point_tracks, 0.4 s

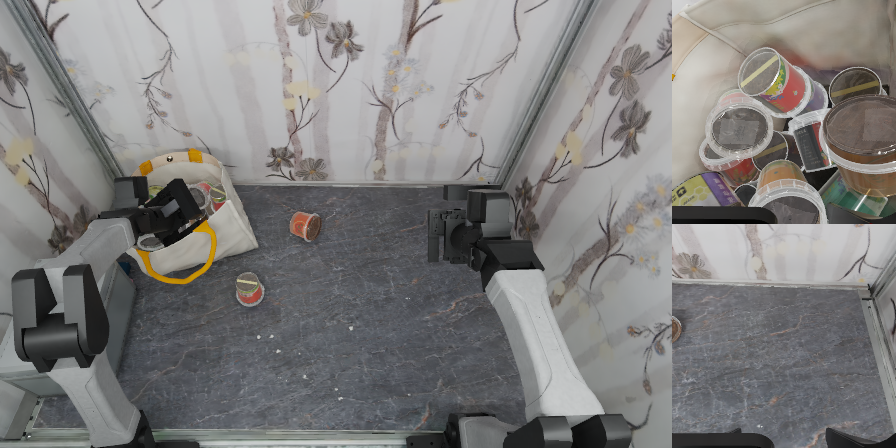R 234 54 813, -4 -17 99, 100 -3 3, 74. L -401 0 994, 28 -11 95, 51 86 -5, 74. Camera 895, 2 -62 -78
0: (471.3, 265.9, 0.694)
1: (427.0, 250.7, 0.811)
2: (472.0, 249.3, 0.814)
10: (141.0, 229.7, 0.879)
11: (185.9, 239.9, 0.991)
12: (167.6, 207.9, 0.996)

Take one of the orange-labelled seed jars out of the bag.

0: (471.3, 265.9, 0.695)
1: (427.0, 250.8, 0.811)
2: (472.0, 249.4, 0.814)
10: (141.9, 230.4, 0.883)
11: (186.2, 240.9, 0.994)
12: (168.5, 209.7, 1.000)
